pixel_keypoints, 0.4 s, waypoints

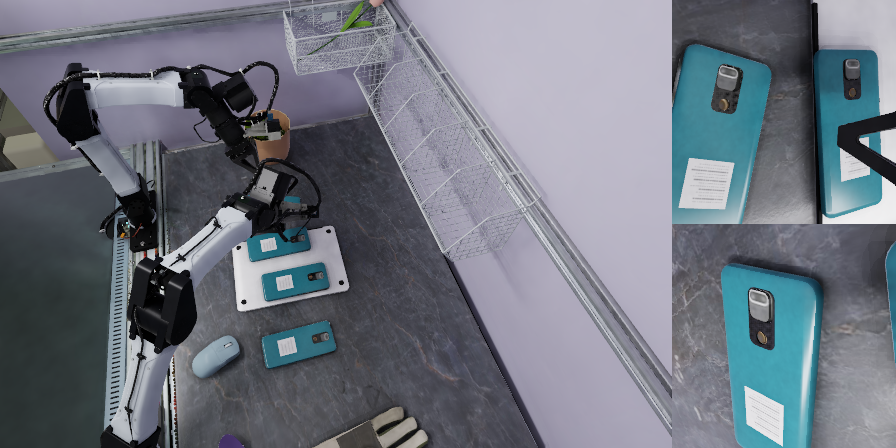R -156 -34 1045, 0 -7 100, 0 100 7, 0. L -203 -139 1031, 46 74 49, 16 48 -86, 14. Camera 929, 0 -57 -82

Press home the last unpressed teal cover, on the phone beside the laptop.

R450543278466523303469536302 L350348434385421428399374462
